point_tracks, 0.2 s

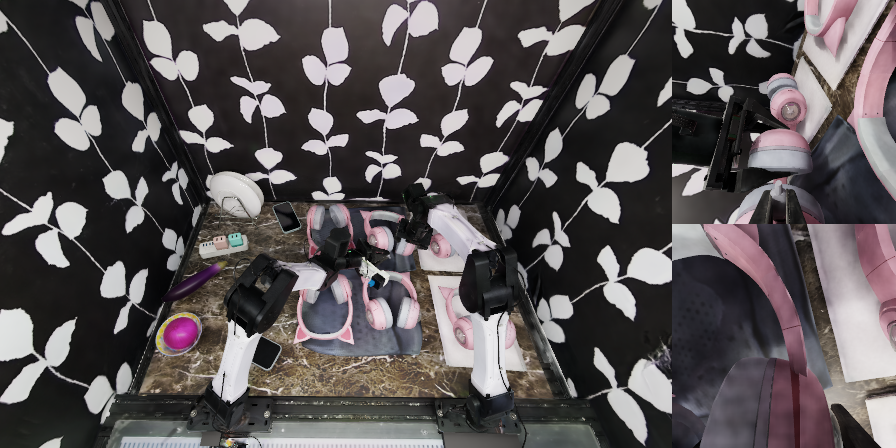R 239 61 987, -3 43 90, 94 31 -12, 57. L 149 94 916, 92 -6 38, -18 80 58, 10. Camera 897, 2 -64 -77
0: (418.5, 227.1, 0.879)
1: (397.2, 238.9, 0.991)
2: (419.9, 246.3, 0.982)
10: (349.1, 258.9, 0.870)
11: (383.3, 258.3, 0.925)
12: (386.0, 250.9, 0.907)

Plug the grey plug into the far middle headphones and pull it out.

0: (418.5, 227.1, 0.879)
1: (403.1, 240.8, 0.989)
2: (414.0, 244.3, 0.984)
10: (348.9, 258.6, 0.870)
11: (383.1, 256.0, 0.924)
12: (384.9, 251.2, 0.913)
